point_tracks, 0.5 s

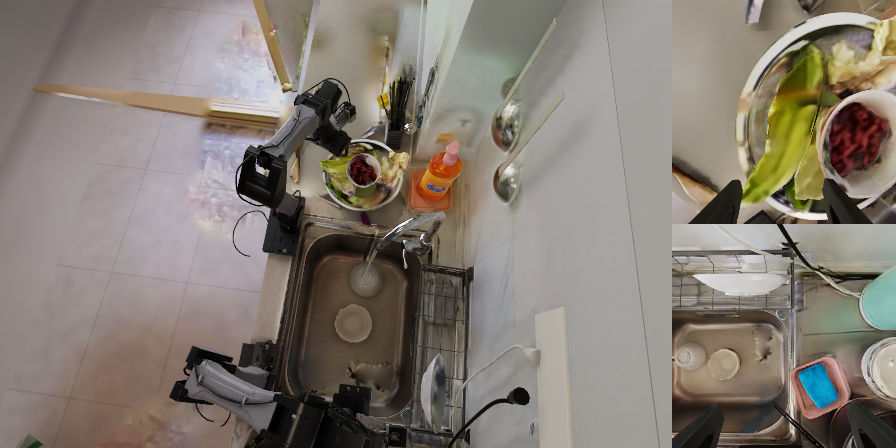R 57 401 812, 47 37 80, -13 93 -34, 92. L 5 -229 1233, 33 28 90, 75 51 -43, 60. Camera 1428, 0 -35 -94
0: (336.7, 426.1, 0.715)
1: (367.7, 394.0, 0.831)
2: (361.6, 455.5, 0.793)
10: (323.4, 129.3, 1.125)
11: (347.5, 154.5, 1.216)
12: (327.8, 143.3, 1.250)

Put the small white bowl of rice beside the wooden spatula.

10: (325.6, 135.1, 1.117)
11: (352.5, 160.0, 1.200)
12: (333.6, 149.2, 1.240)
